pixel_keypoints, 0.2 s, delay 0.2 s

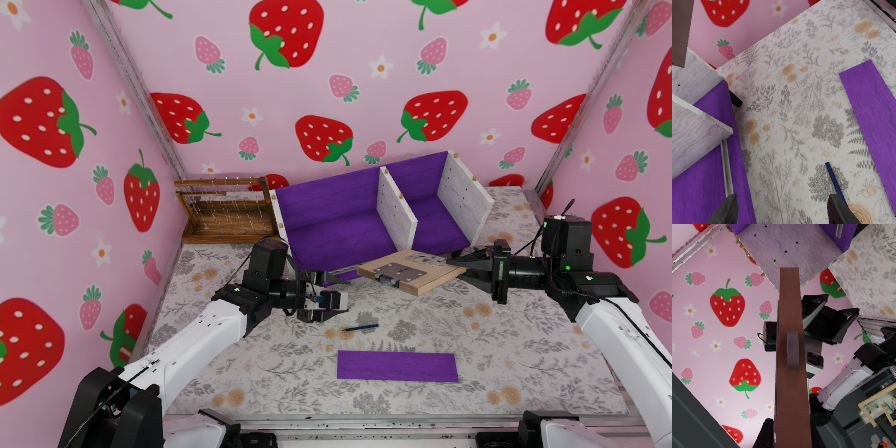R 215 80 635, -96 -3 29, 3 97 23, 15. L 15 152 724, 90 13 41, -8 99 -15, 52. Camera 836, -3 -64 -77

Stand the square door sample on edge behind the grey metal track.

R688572504616559505616573499 L444585468505614434506554405
